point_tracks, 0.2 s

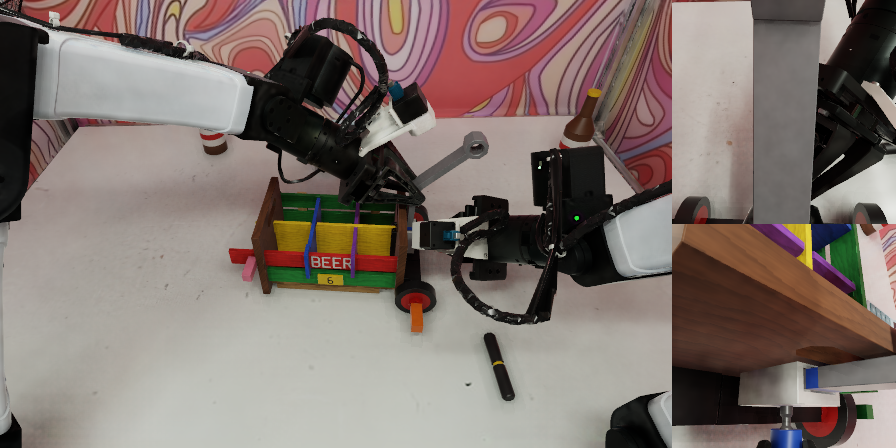R 136 18 605, -66 0 75, 5 -100 4, 13. L 98 -42 561, 87 41 27, -9 67 -73, 20. Camera 495, -3 -74 -68
0: (520.5, 239.6, 0.515)
1: (434.9, 249.2, 0.604)
2: (435.8, 225.1, 0.605)
10: (330.5, 147.7, 0.529)
11: (413.4, 200.8, 0.547)
12: (412.1, 181.5, 0.576)

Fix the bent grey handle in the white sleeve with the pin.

0: (516.8, 238.7, 0.515)
1: (432.1, 244.0, 0.605)
2: (432.6, 229.4, 0.606)
10: (330.4, 147.8, 0.529)
11: (413.0, 195.8, 0.554)
12: (412.4, 186.1, 0.569)
